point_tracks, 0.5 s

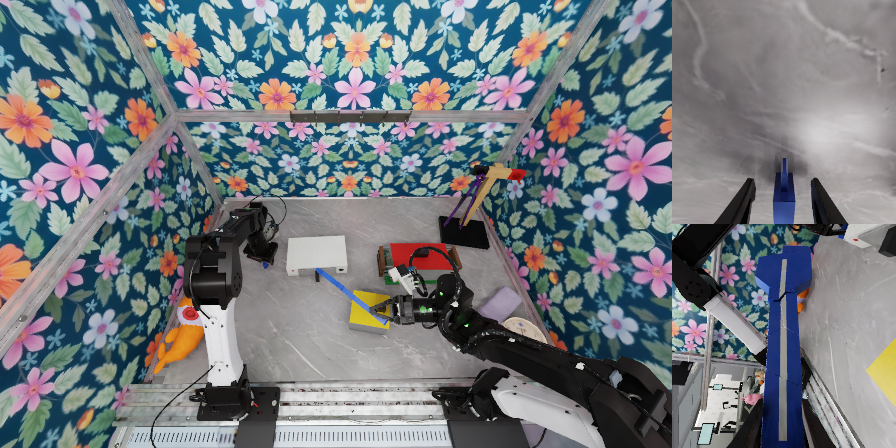R 99 217 620, -98 6 18, 19 37 91, 25. L -256 134 902, 0 62 78, 96 20 -17, 42. Camera 804, 0 -63 -77
0: (425.0, 310.3, 0.599)
1: (374.8, 309.7, 0.599)
2: (375.6, 310.5, 0.641)
10: (258.1, 242.1, 0.808)
11: (274.1, 262.6, 0.897)
12: (258.6, 258.7, 0.907)

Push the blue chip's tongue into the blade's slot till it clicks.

0: (425.0, 310.3, 0.599)
1: (375.1, 309.9, 0.611)
2: (375.4, 310.3, 0.629)
10: (258.8, 244.1, 0.809)
11: (274.2, 265.1, 0.896)
12: (258.8, 261.1, 0.907)
